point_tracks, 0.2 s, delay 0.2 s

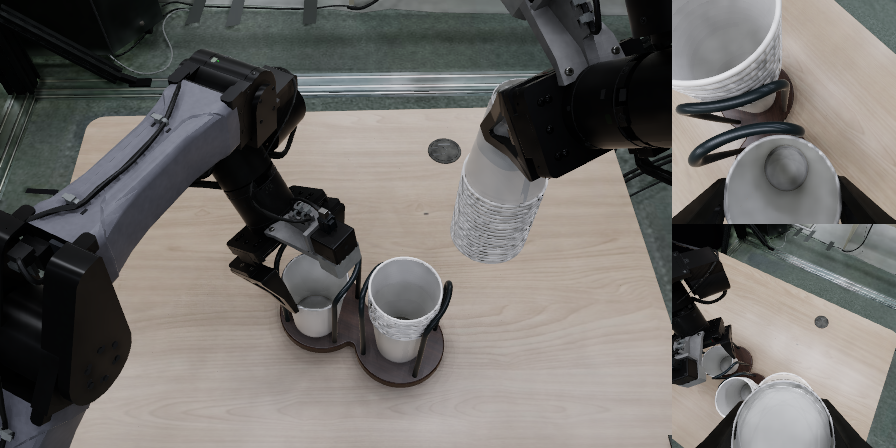R 148 -87 510, -32 -9 94, 87 -42 26, 51. L -24 60 698, 46 76 46, -66 64 -40, 76. Camera 718, -3 -56 -83
0: (634.0, 102.7, 0.397)
1: (484.1, 132.7, 0.501)
2: (554.2, 99.2, 0.519)
10: (258.1, 193.2, 0.643)
11: (283.8, 308.3, 0.679)
12: (342.4, 250.0, 0.717)

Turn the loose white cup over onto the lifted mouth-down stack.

0: (633.9, 102.9, 0.397)
1: (486.2, 131.8, 0.501)
2: (552.0, 100.4, 0.518)
10: (254.1, 185.9, 0.641)
11: (292.2, 297.7, 0.679)
12: (340.9, 235.5, 0.719)
